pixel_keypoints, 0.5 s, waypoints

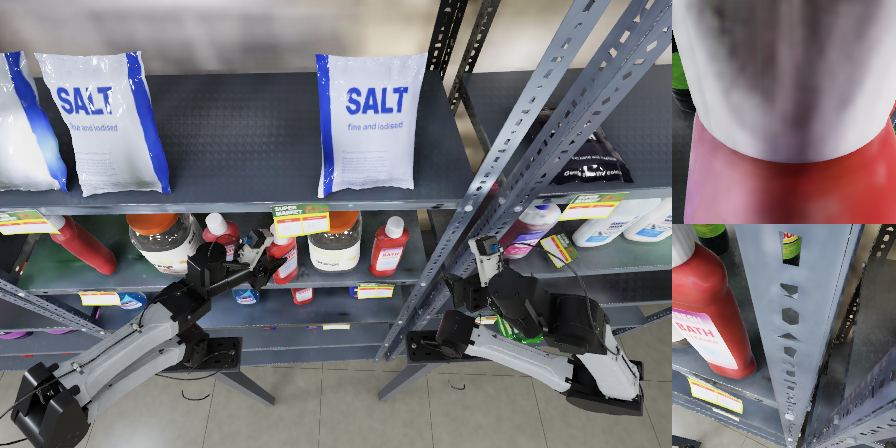R 270 97 759, -34 -36 87, 92 -31 23, 83. L -141 72 854, 72 -32 61, 63 66 -41, 45. Camera 1302, 2 -52 -86

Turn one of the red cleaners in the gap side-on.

R668614500607580501645556499 L405577468446534486439527463
